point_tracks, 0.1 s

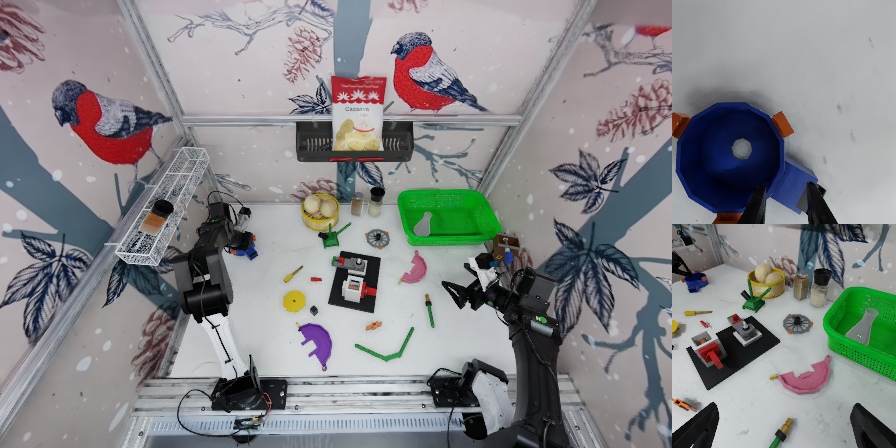R 341 146 761, -54 -33 77, 81 -45 38, 93. L -336 68 1021, 11 20 97, 97 19 -15, 26. Camera 901, 1 -65 -76
0: (500.6, 299.2, 0.669)
1: (444.2, 286.5, 0.740)
2: (470.0, 265.7, 0.782)
10: (231.3, 237.4, 0.904)
11: (252.5, 243.4, 1.018)
12: (241.2, 240.9, 1.025)

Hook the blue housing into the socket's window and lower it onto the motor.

0: (500.6, 299.3, 0.669)
1: (444.2, 286.6, 0.740)
2: (469.9, 265.9, 0.783)
10: (232.6, 237.2, 0.912)
11: (253.4, 243.1, 1.025)
12: (242.4, 240.7, 1.032)
